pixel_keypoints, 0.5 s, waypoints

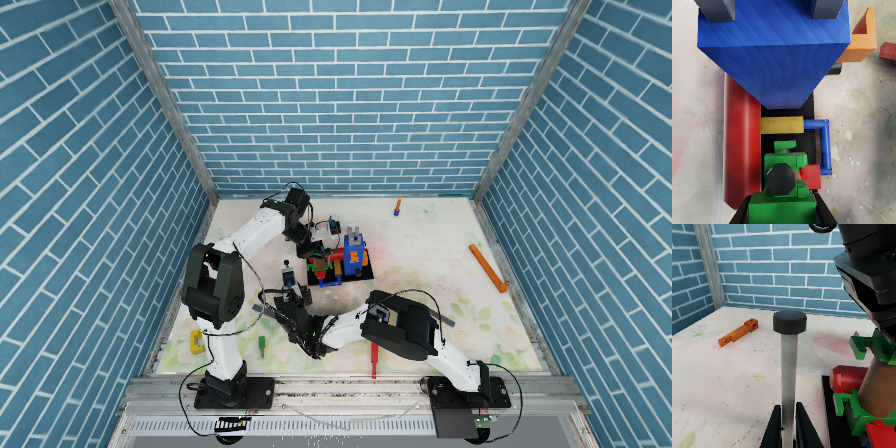R -140 164 836, -25 -67 70, 97 -19 16, 7. L -47 86 870, 51 49 71, 13 77 -63, 36. Camera 861, -1 -64 -77

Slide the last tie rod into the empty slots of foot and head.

R463628538459574529465573526 L462515503485547516484539490
